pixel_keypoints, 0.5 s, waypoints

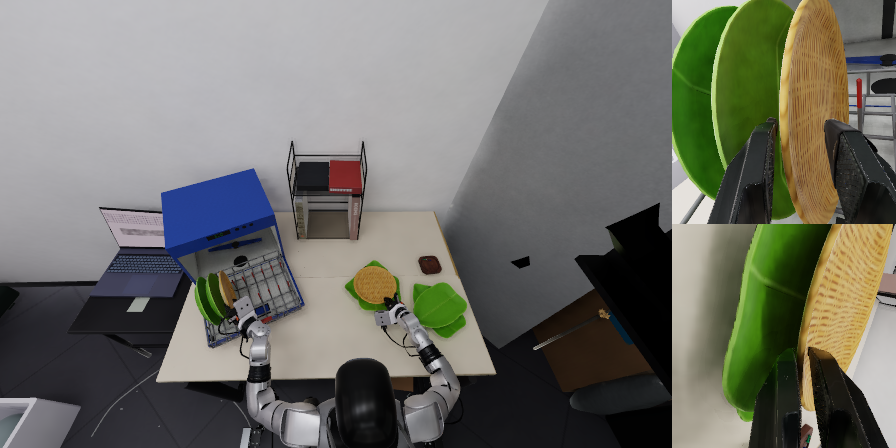R 199 305 1044, -31 -15 94, -26 -94 -23, 8. L -365 275 904, -75 -42 51, 65 -38 66, 27. Camera 1051, 1 -65 -76

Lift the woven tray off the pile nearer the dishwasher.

R566627467549609469548604472 L422659478409619485394634477
